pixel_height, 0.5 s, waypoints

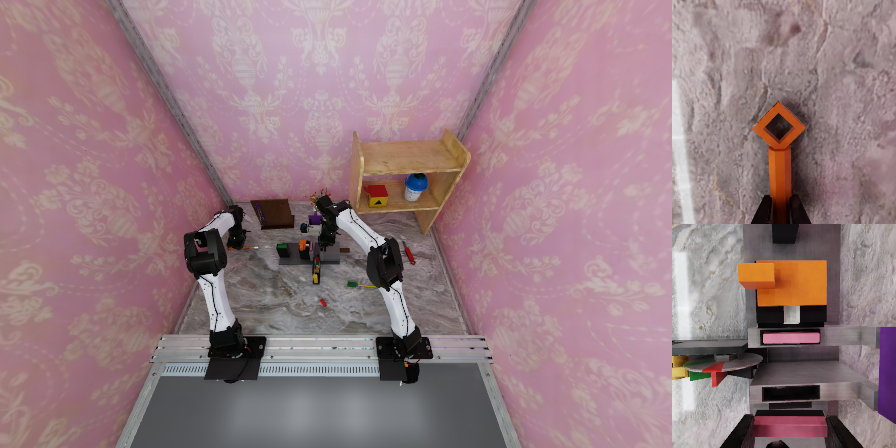R -60 764 502, -35 94 6, 1 -6 100, 43. L -485 883 547, -25 97 0, -1 0 100, 11. Camera 898, 0 79 62, 100 0 0

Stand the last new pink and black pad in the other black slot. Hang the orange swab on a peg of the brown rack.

R321243122496499501495 L239247015500500500491
